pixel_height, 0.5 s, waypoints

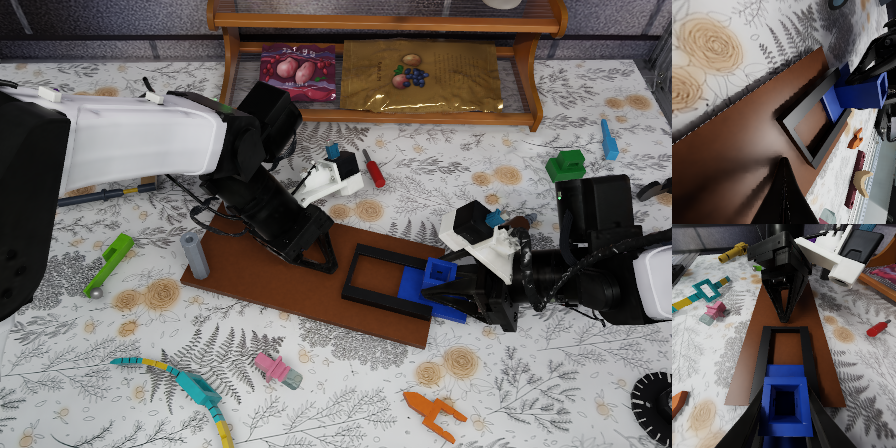R 125 546 319, -84 48 24, 27 0 96, 34. L -4 566 353, 60 78 -18, 51 -54 -67, 0. Camera 590, 1 81 59, 100 -1 0

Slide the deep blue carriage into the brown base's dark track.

R409269048502500501496 L322270012500499506500
